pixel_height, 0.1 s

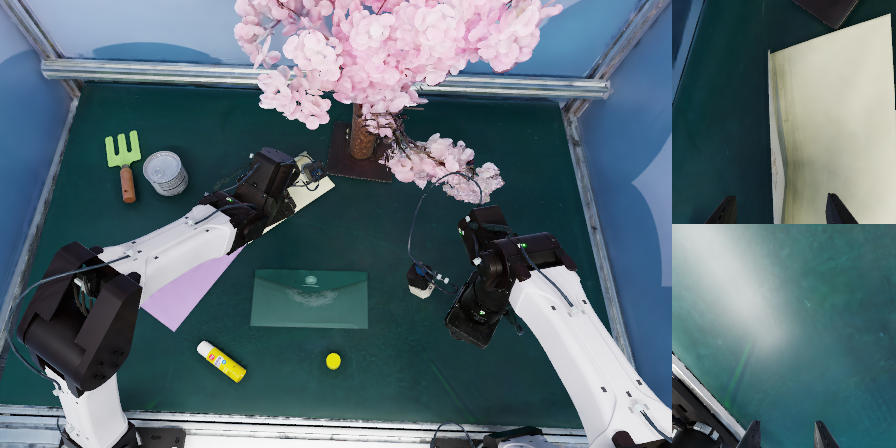R 217 732 153, -6 99 -12, 55 13 82, 31. L -106 771 435, 5 71 70, 46 60 -65, 49. Camera 843, 2 91 41, 100 -2 0

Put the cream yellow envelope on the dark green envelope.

R461326111500500500499 L277181076502501497501
